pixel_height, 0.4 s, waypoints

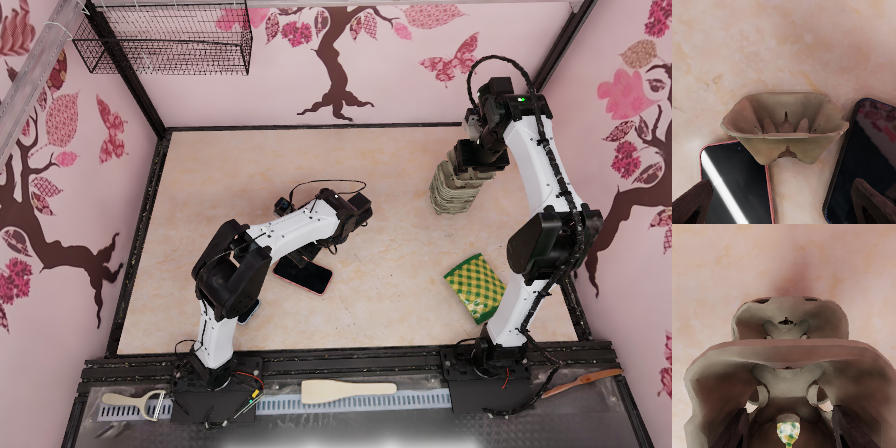R 322 707 548, -1 98 22, 100 0 7, 54. L -87 828 423, -49 81 32, 55 0 83, 92. Camera 917, 0 87 49, 100 0 0

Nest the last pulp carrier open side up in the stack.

R463169179502500500508 L296239052500500499501
